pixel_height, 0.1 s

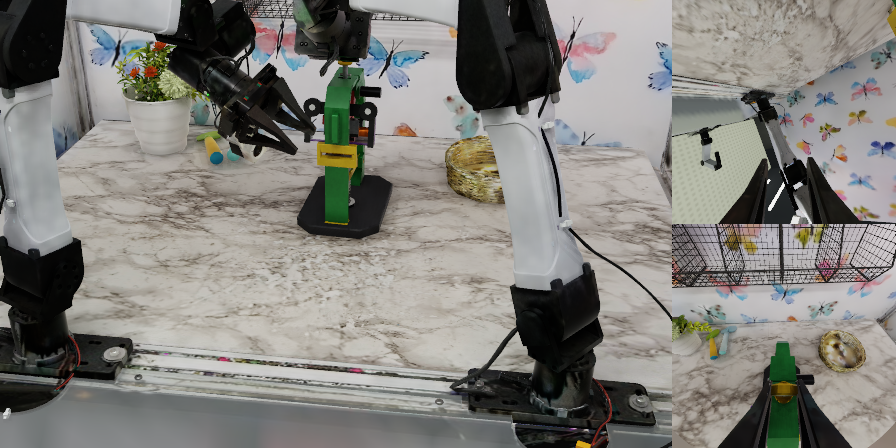R 12 334 1153, 19 49 85, 98 -1 -22, 25. L -52 406 975, 80 49 -35, 55 -36 75, 35. Camera 617, 0 48 88, 100 0 0

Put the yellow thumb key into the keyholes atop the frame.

R344045285501499501489 L297138211500500500501
